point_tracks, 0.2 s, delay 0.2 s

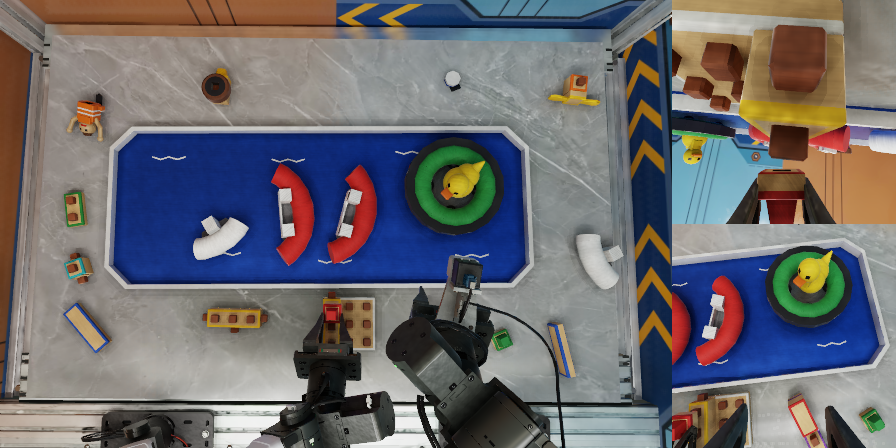R 150 105 646, 9 -49 87, 99 14 -2, 53. L -7 165 760, 7 -69 72, -100 -1 9, 30. Camera 860, 1 -10 -100
0: (452.2, 360.8, 0.542)
1: (415.5, 293.9, 0.647)
2: (466.3, 301.1, 0.645)
10: (325.8, 389.9, 0.673)
11: (317.2, 321.5, 0.762)
12: (346.9, 322.3, 0.758)

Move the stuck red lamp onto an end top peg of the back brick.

0: (452.8, 361.4, 0.540)
1: (415.5, 293.6, 0.644)
2: (466.4, 300.8, 0.643)
10: (324.5, 386.4, 0.680)
11: (323.3, 318.7, 0.767)
12: (335.0, 318.8, 0.765)
